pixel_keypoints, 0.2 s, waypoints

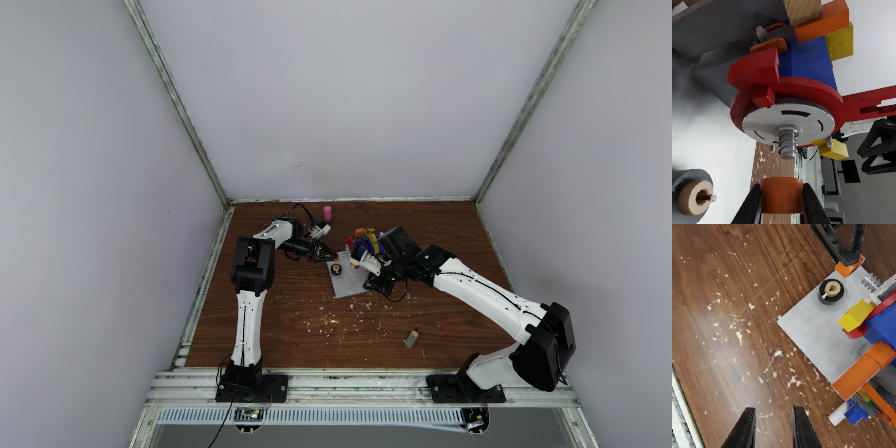R 96 172 793, -49 39 78, 47 -64 61, 26. L -9 116 945, 96 29 -1, 9 -32 -94, 27. Camera 910, -2 -64 -77

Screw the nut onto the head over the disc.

R559572500530594504534580497 L465533496498547503497550490
